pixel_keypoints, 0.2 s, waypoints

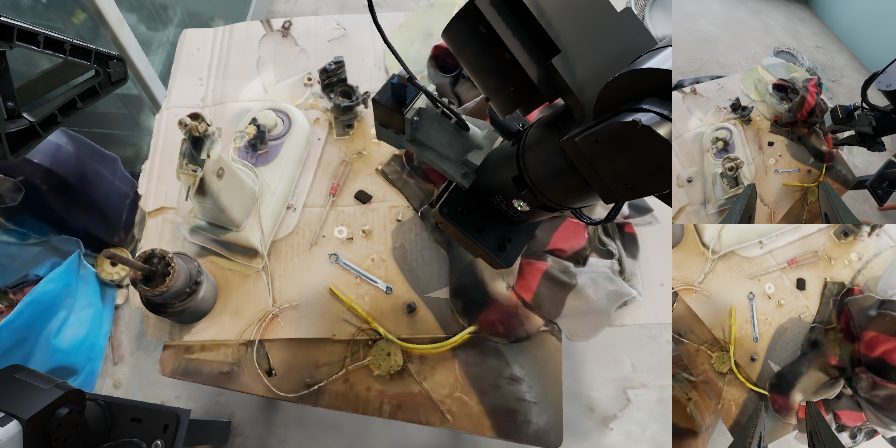R 106 -11 415, -19 18 97, 61 -75 26, 30. L -146 -95 280, 71 -31 63, 70 38 -61, 44. Camera 559, -8 -40 -92

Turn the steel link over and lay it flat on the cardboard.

R735421462621516468655446474 L076299500279278495235247505
